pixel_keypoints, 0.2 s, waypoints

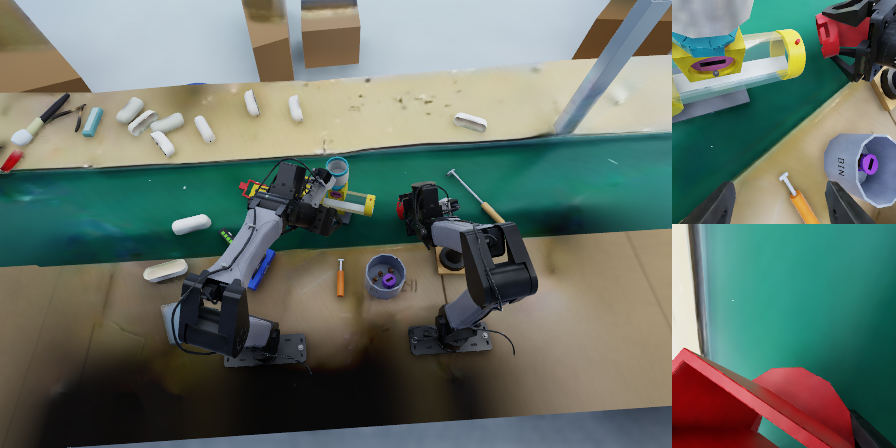R 213 -45 1102, -6 -25 97, 24 93 26, 71. L -19 -11 959, 56 11 82, 77 28 -57, 60. Camera 982, -2 -48 -88

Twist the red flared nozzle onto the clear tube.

R583496469564454457563478459 L465483505510501497484485505
